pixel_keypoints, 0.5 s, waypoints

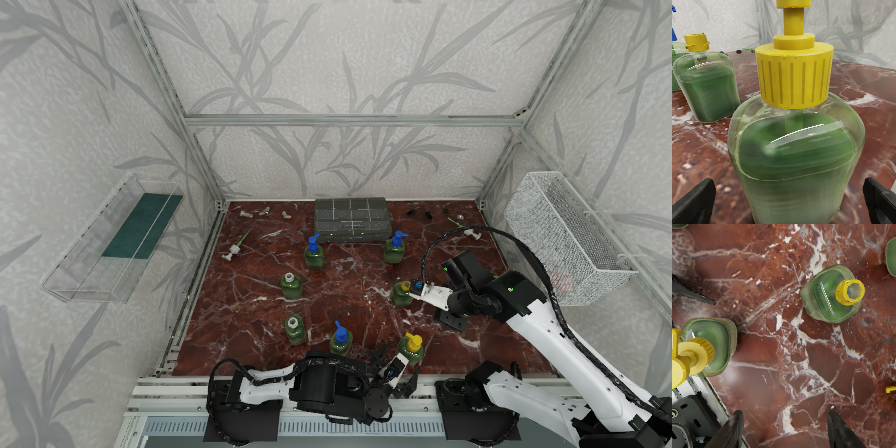R 263 223 715, -19 40 90, 41 -80 44, 50. L 191 380 786, 68 -50 53, 73 53 -44, 91. Camera 886, -1 -64 -77

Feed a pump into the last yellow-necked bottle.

R631583556610612559614579546 L531764460579745452547689463
